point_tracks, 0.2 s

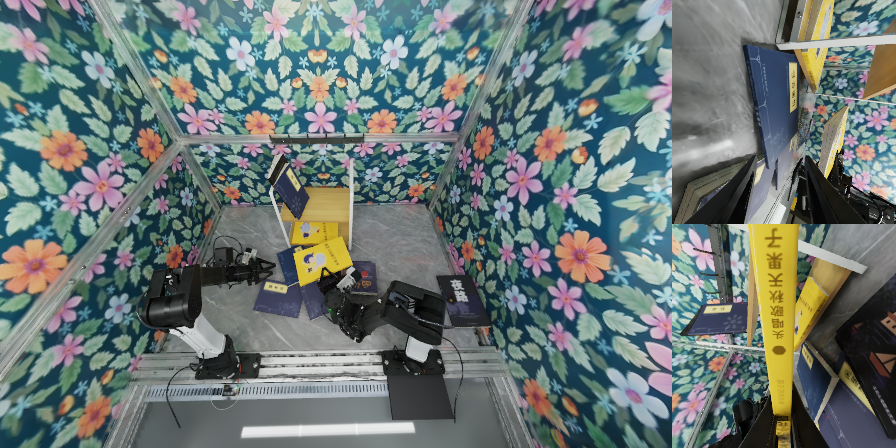R -40 176 832, -29 -64 71, 29 65 71, 11. L -266 186 918, 82 -1 57, 39 -72 -57, 51. Camera 891, 0 -64 -77
0: (334.6, 299.8, 0.747)
1: (323.9, 269.2, 0.821)
2: (326.5, 273.3, 0.843)
10: (239.8, 273.3, 0.849)
11: (273.0, 264.0, 0.898)
12: (269.1, 274.5, 0.938)

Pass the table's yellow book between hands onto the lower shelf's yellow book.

0: (323.2, 296.6, 0.759)
1: (320.8, 264.9, 0.833)
2: (321.7, 267.8, 0.848)
10: (239.8, 273.3, 0.849)
11: (273.0, 264.0, 0.898)
12: (269.1, 274.4, 0.938)
